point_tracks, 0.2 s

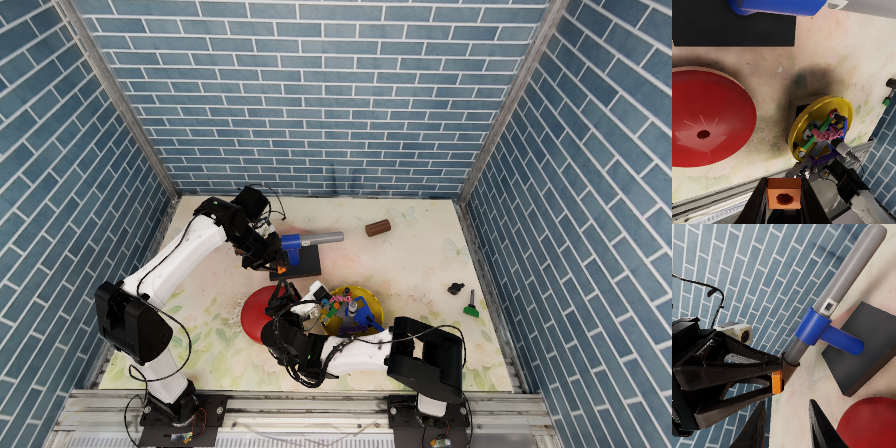R -126 155 772, -16 -71 69, 48 55 68, 30. L -148 111 797, 47 57 68, 87 -43 -24, 22. Camera 899, 2 -62 -78
0: (289.1, 329.3, 0.689)
1: (280.7, 280.6, 0.754)
2: (292.2, 288.7, 0.789)
10: (250.0, 241.9, 0.716)
11: (286.5, 262.7, 0.792)
12: (273.5, 269.0, 0.802)

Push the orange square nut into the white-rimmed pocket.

0: (287.6, 330.2, 0.688)
1: (280.0, 281.1, 0.754)
2: (291.8, 289.3, 0.788)
10: (252.7, 240.7, 0.721)
11: (285.9, 262.5, 0.800)
12: (279.7, 265.6, 0.805)
